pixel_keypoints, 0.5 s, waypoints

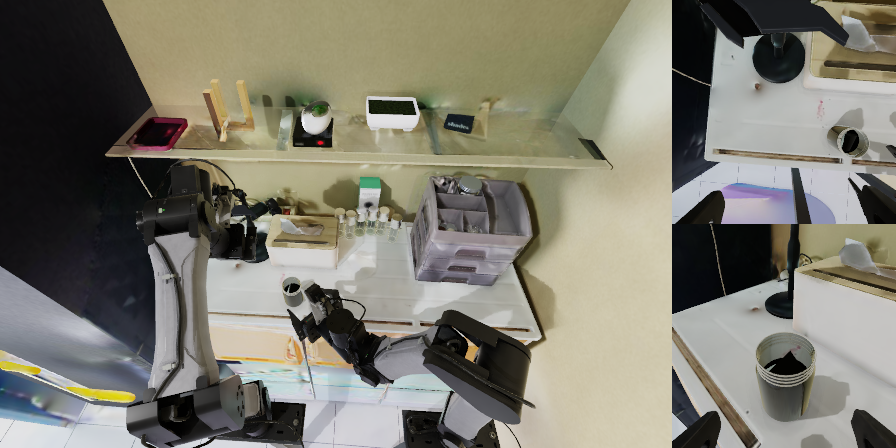R -79 199 756, -63 -39 67, 75 -50 43, 88. L -229 54 640, -3 25 97, 100 -3 4, 92. Camera 774, 1 -66 -75

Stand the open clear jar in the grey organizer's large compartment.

R496656496450628495482593491 L373517504420534500372536505
